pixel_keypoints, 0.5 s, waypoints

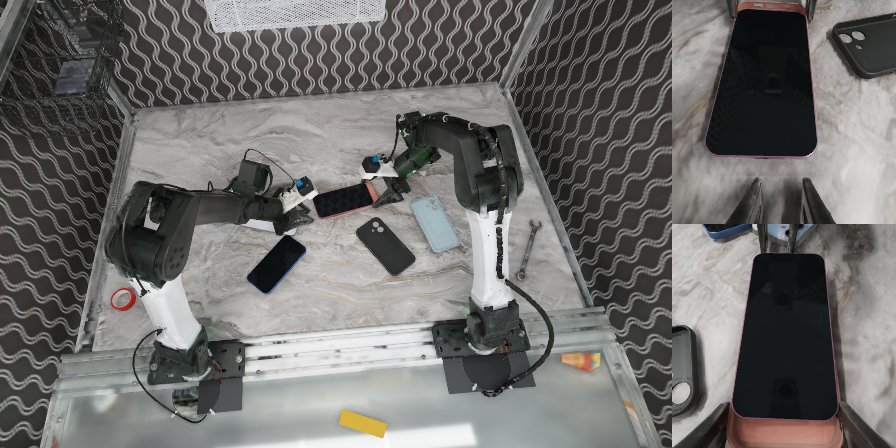R 90 -82 973, -70 54 47, -33 -83 45, 75. L -71 -21 947, 75 12 65, 32 80 -51, 26. Camera 848, -2 -46 -89

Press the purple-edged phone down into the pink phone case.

R571411501539466511531441492 L431473500475489504471470498
